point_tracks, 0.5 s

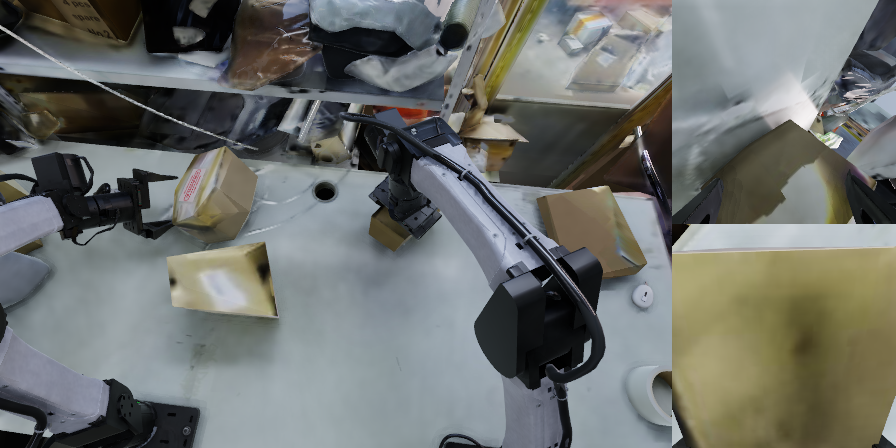R 130 -13 684, 14 35 93, 68 65 -35, 76. L -340 -50 728, 62 -20 76, 4 -96 -29, 87. Camera 700, 0 -42 -91
0: (405.4, 190.4, 0.572)
1: (384.8, 202.0, 0.700)
2: (421.4, 233.4, 0.667)
10: (108.8, 210.0, 0.637)
11: (170.4, 174.5, 0.713)
12: (175.2, 224.7, 0.743)

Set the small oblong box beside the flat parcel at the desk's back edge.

0: (460.2, 176.8, 0.554)
1: (431.7, 188.2, 0.682)
2: (465.0, 221.7, 0.652)
10: (108.8, 210.1, 0.637)
11: (170.4, 174.6, 0.713)
12: (175.2, 224.6, 0.743)
